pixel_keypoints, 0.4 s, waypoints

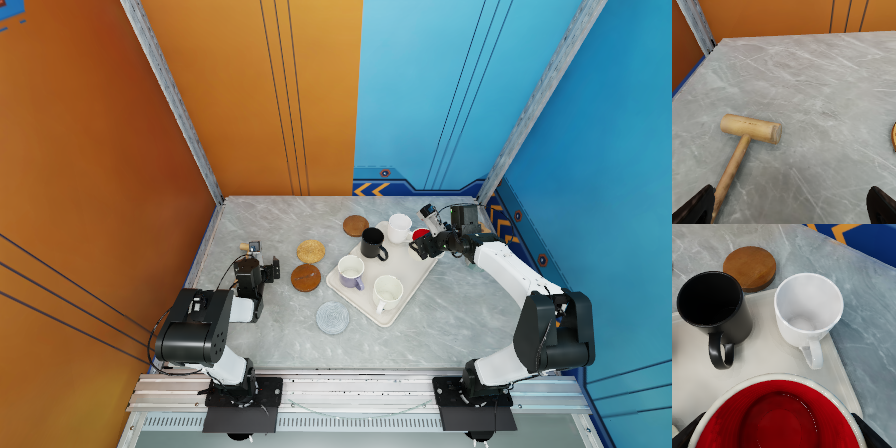R 277 50 891, -37 0 93, 84 -42 33, 83. L -259 121 939, -13 -44 89, 99 -2 13, 93. Camera 883, 0 -64 -77

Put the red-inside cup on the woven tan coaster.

R563508469531518474546503464
